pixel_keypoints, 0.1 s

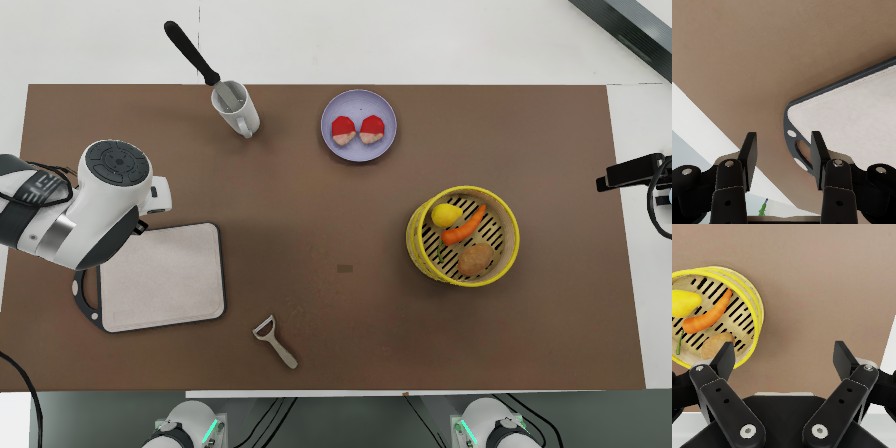R 449 -60 450, 0 13 99, 100 -2 0, 88. L -500 -9 644, -62 21 75, 69 60 40, 42. Camera 746, 0 -12 -99

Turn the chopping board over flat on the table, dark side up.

L232530495273550518238537525
